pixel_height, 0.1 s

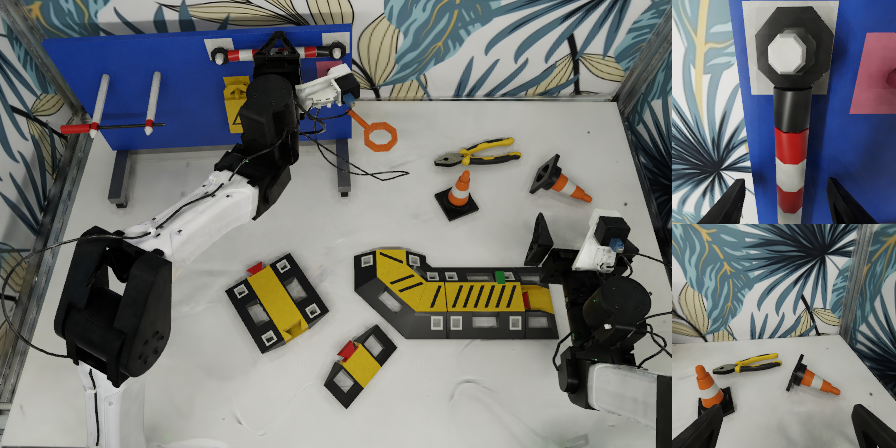R 342 701 374, 8 8 99, 100 2 -8, 91. L -98 573 607, -3 0 100, 1 100 0, 57. Camera 861, -2 88 48, 100 2 0

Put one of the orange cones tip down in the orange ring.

R572224160 L282055286500499501501
